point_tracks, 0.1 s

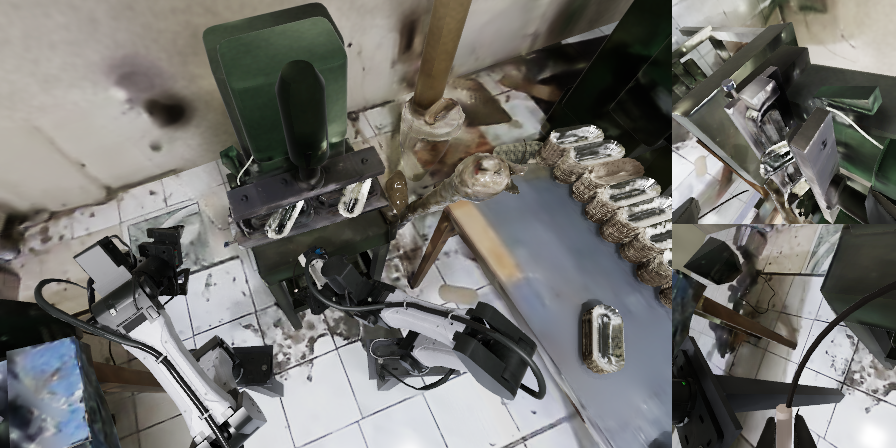R -87 171 923, -77 10 63, 59 -28 76, 8. L -316 54 768, 9 -36 93, 3 -93 -36, 92. Camera 984, -2 -47 -88
0: (338.1, 294.3, 0.847)
1: (296.7, 296.1, 0.912)
2: (304.3, 291.2, 0.934)
10: (149.5, 279.6, 0.657)
11: (178.4, 225.1, 0.748)
12: (184.9, 274.5, 0.788)

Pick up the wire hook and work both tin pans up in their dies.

0: (360.7, 285.8, 0.866)
1: (324.8, 284.8, 0.950)
2: (330.8, 282.9, 0.963)
10: (149.6, 279.6, 0.657)
11: (178.5, 225.1, 0.748)
12: (184.9, 274.5, 0.789)
